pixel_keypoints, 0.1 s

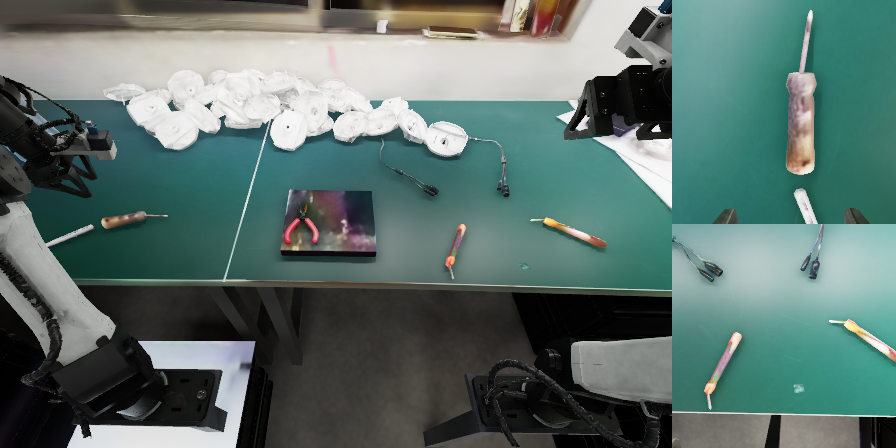R 366 -124 406, 2 17 98, 100 1 -3, 94. L -506 -82 617, 21 55 81, 24 77 -59, 48. Camera 547, -1 -63 -78

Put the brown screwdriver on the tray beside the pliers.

L193372498251458497259426493
